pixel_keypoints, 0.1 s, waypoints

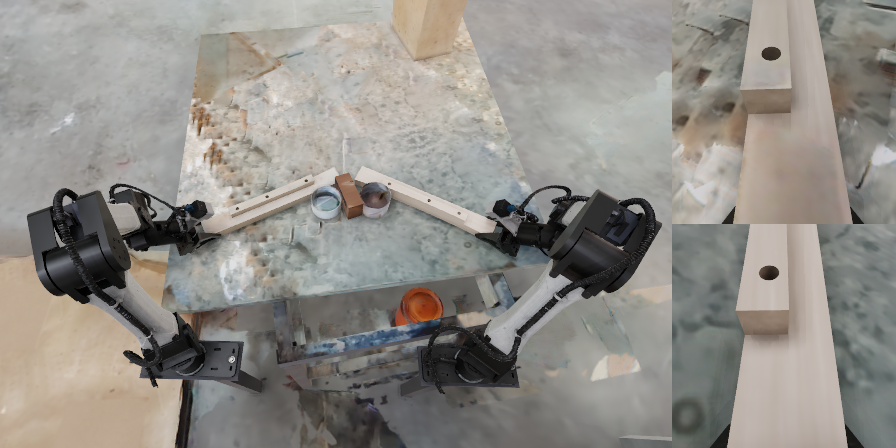R 376 10 937, -68 -12 72, 48 -82 31, 45. L -311 11 930, 70 -8 71, 42 85 -32, 45. Camera 850, 1 -47 -88

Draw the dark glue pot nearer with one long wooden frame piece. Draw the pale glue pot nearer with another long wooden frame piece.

R693528491639528484645508483 L332525491386530484381509482
